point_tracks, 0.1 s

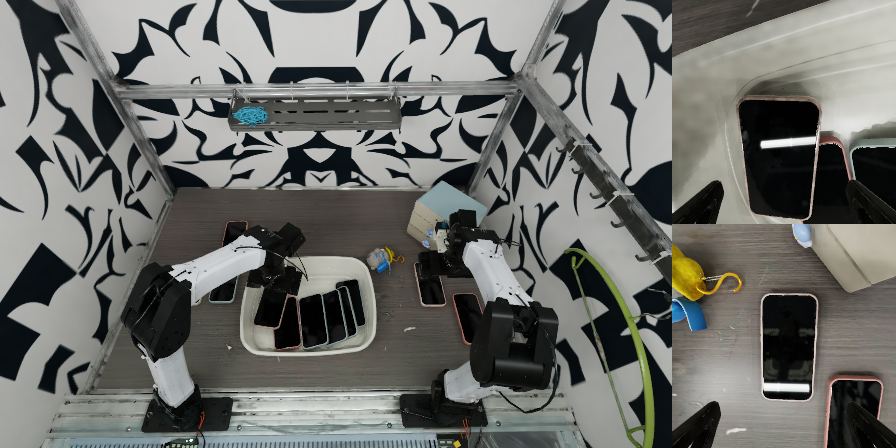R 285 131 886, -4 39 92, 100 -1 4, 90. L -169 178 893, -10 53 84, 98 18 0, 90. Camera 885, 0 -63 -78
0: (455.0, 258.9, 0.776)
1: (419.0, 271.4, 0.884)
2: (457.9, 270.9, 0.889)
10: (273.2, 269.6, 0.792)
11: (295.2, 290.9, 0.893)
12: (256.5, 283.7, 0.893)

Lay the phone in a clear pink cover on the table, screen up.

0: (455.0, 259.0, 0.776)
1: (418.9, 271.4, 0.884)
2: (458.0, 270.9, 0.889)
10: (272.7, 272.8, 0.803)
11: (294.6, 287.3, 0.914)
12: (256.7, 279.7, 0.911)
